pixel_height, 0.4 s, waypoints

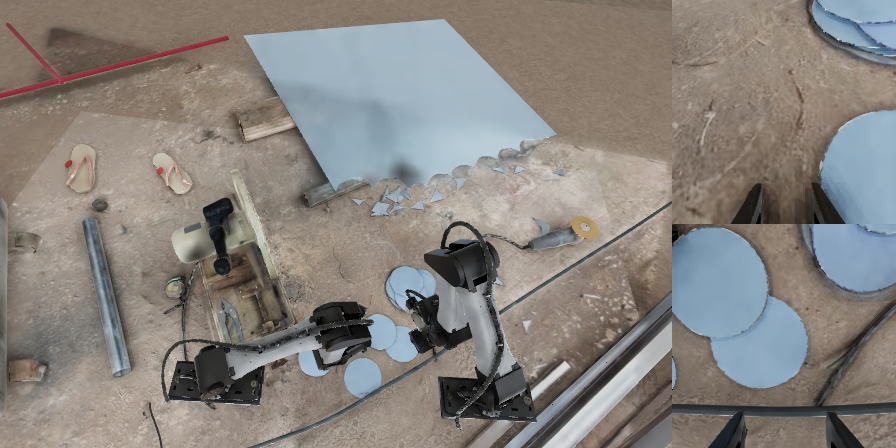R 274 1111 282, -11 97 20, 89 0 45, 51. L 92 1211 357, 35 60 72, 89 3 -46, 31. Camera 1224, 1 85 52, 100 -2 0

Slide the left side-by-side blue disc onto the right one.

R420337113500500500499 L365330004492505504501
